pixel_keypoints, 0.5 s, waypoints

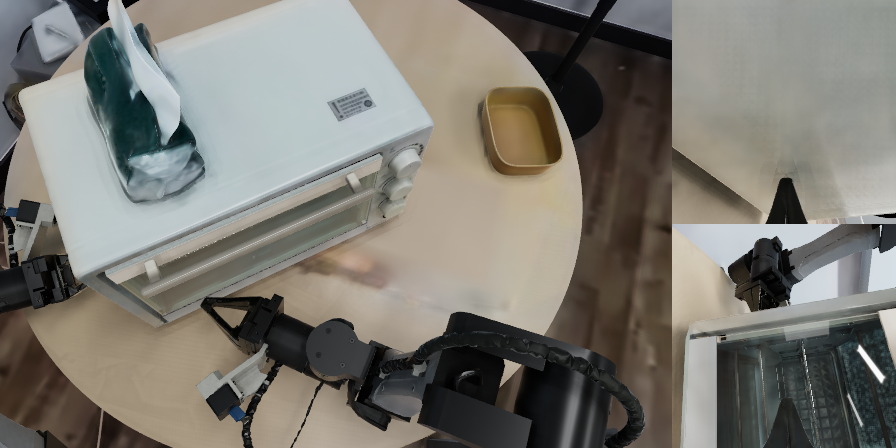R -160 105 608, -92 -38 13, 9 -53 -84, 0. L -326 58 674, 93 -25 27, 27 -3 -96, 0. Camera 730, 2 -40 -92

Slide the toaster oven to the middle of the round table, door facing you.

R460679500377626500375617500 L196593488290567487292563487
